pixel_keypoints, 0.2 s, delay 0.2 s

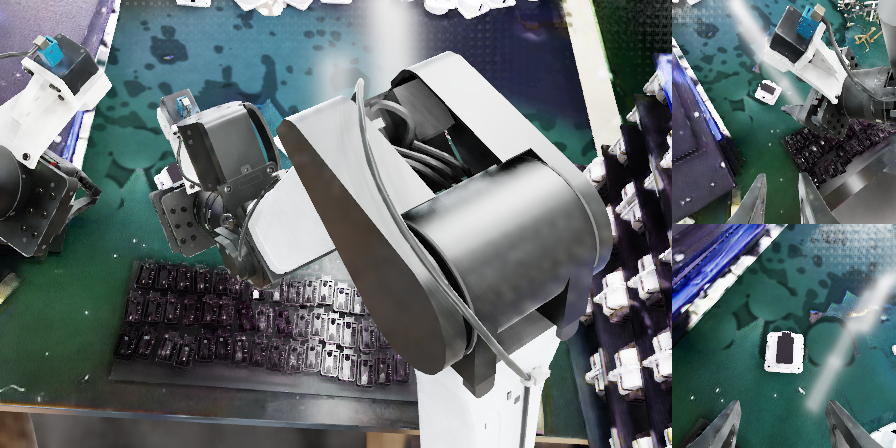R -152 -31 726, -46 -16 87, 84 -40 37, 64. L -220 -31 565, 26 -2 97, 83 52 -21, 26. Camera 699, 13 -48 -86

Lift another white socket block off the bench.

R388475518322461517389424512 L110386431218422455165387448
